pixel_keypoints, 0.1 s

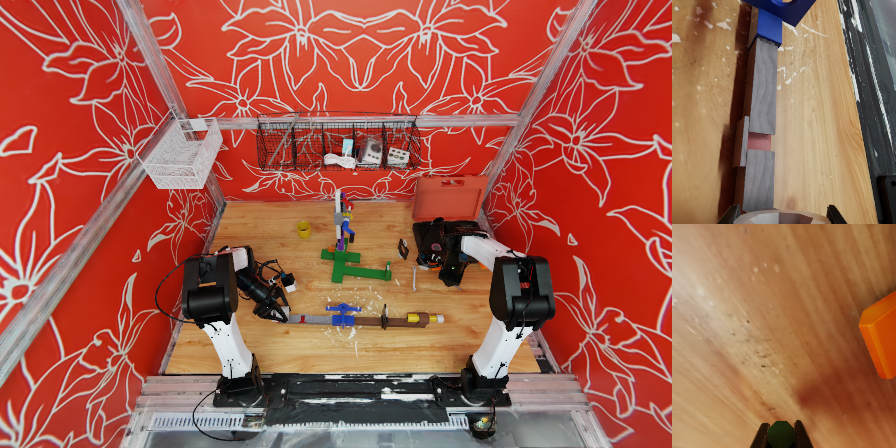R 388 200 935, 14 67 73, 49 -68 54, 12. L -159 281 851, 70 68 22, -4 34 -94, 48. Camera 881, -1 -65 -76

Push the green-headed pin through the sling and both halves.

R617562426610597435611589430 L420598500448637525451629476
